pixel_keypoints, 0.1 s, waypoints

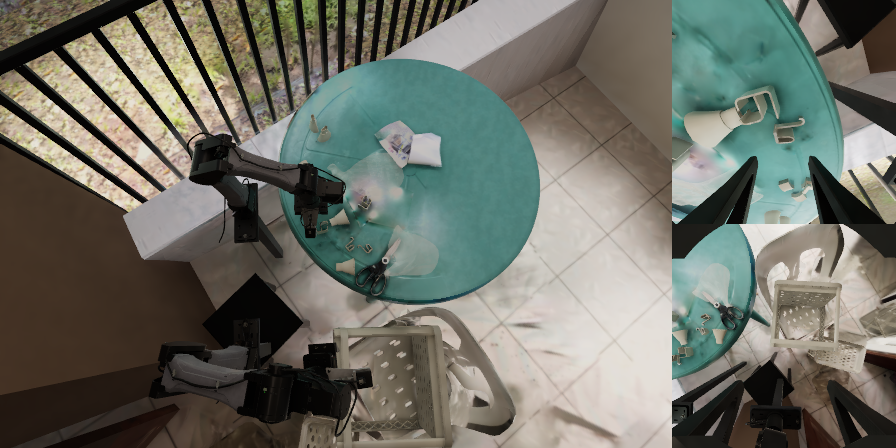R 2 337 804, 44 19 88, 10 96 -26, 92. L -77 -46 1171, 0 27 96, -100 1 0, 55. Camera 1180, 0 -28 -96

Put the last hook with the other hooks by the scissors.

R474738500498683500503762500 L474463516464483514489480516
